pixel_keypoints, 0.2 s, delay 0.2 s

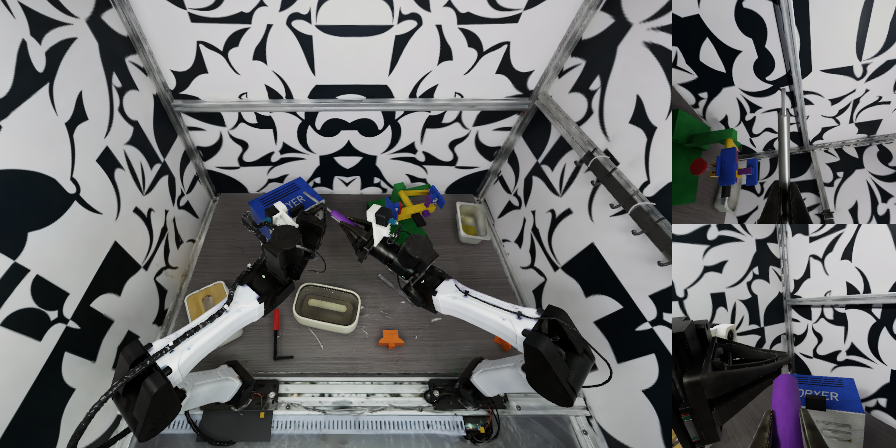R 26 -3 698, -79 -57 24, 59 -59 54, 19. L -35 -39 711, 35 -73 58, 17 -56 -81, 6. Camera 894, 0 -62 -78

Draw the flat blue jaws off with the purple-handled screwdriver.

R551541501508502508513495493 L466533500487467483485486515
